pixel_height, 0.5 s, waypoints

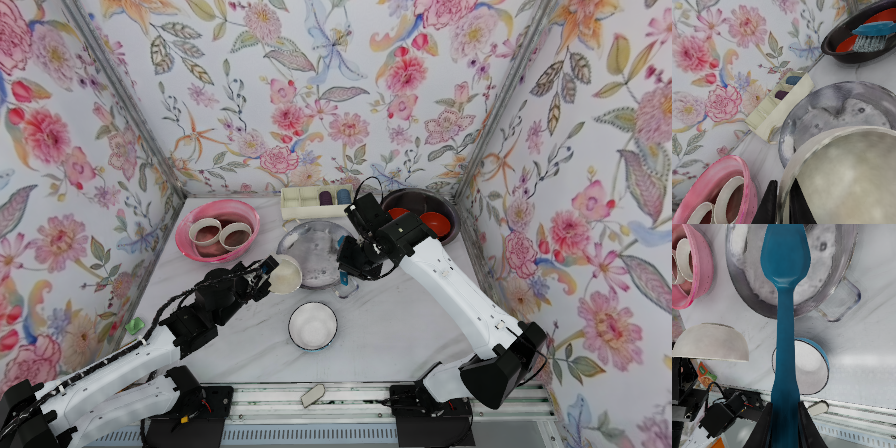R 22 607 367, -41 88 24, 86 46 -22, 19. L -175 641 408, 43 26 87, 66 57 -49, 9. Camera 872, 0 77 64, 100 0 0

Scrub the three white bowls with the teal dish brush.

R345268265500500500481 L250284197454468483491
